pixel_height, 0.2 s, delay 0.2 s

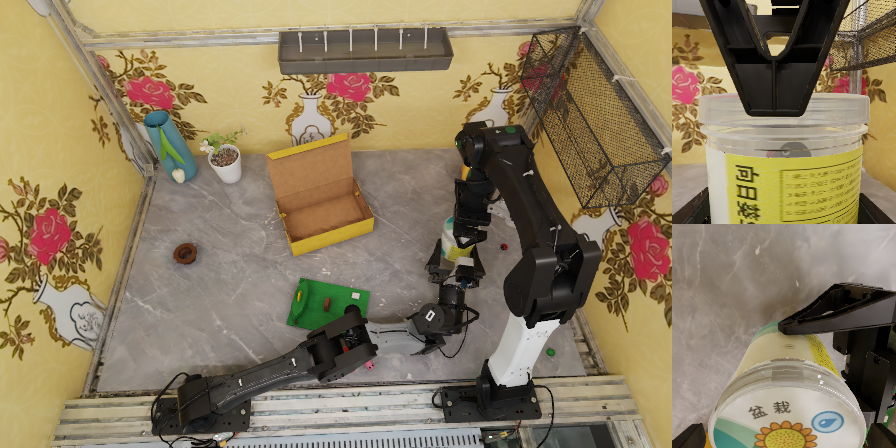R 266 717 461, 0 100 -4, -20 -4 -98, 88. L 265 783 448, 16 -35 92, 99 3 -16, 72. Camera 919, -1 84 55, 100 2 0

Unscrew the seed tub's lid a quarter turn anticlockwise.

R462229195496499501500 L456247136500500500490
